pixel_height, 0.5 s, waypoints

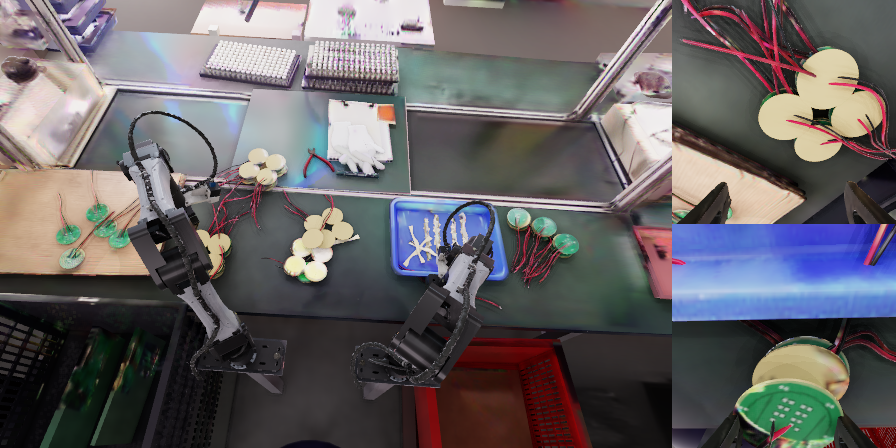R 293 923 311, -1 100 3, 100 1 -6, 59. L -376 834 483, 1 100 -1, 55 -1 -84, 75. Camera 964, 2 87 50, 100 -2 0

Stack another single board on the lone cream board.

R442297034503501496485 L186222130500500500501
